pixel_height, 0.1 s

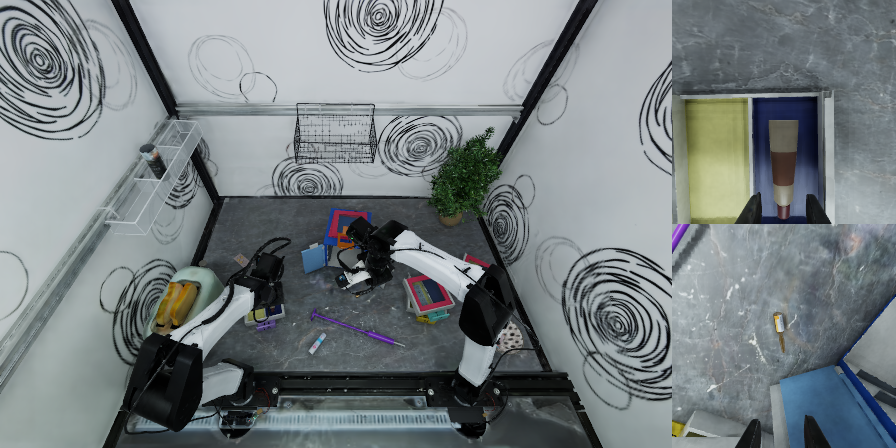R 106 758 408, -5 99 11, -39 -12 91, 27. L -209 825 380, -9 94 32, 97 1 26, 25. Camera 888, 0 77 64, 100 -1 0

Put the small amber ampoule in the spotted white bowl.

R360285071502476501499 L269296063500500500499
